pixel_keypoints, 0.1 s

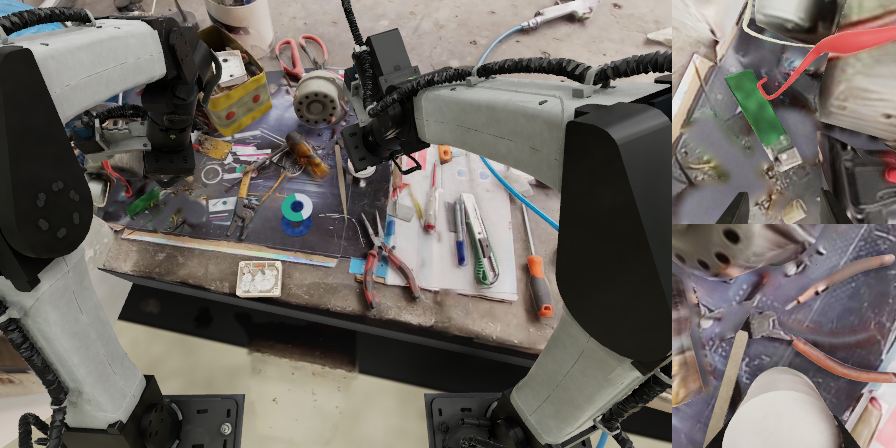R 51 -127 612, -17 0 99, 92 -36 16, 48. L -287 -87 592, -44 44 78, -28 -89 35, 40. Camera 558, 0 -41 -91

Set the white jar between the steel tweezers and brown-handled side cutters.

R552367503514402503547386502 L331361505321415495324455494
